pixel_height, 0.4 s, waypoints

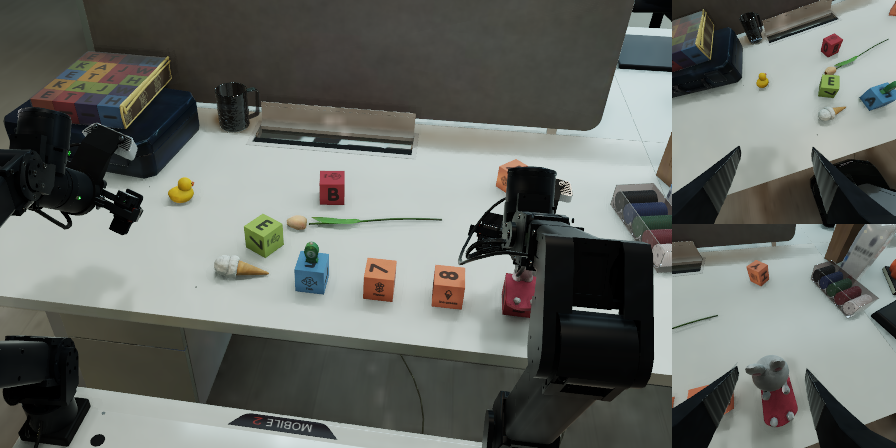R 297 639 767, 31 64 70, 91 0 -41, 74. L -332 575 794, 23 67 70, 89 15 -44, 75. Camera 762, 0 61 79, 100 0 0

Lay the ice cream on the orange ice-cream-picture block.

R536252189507488499501 L157214146477574516496
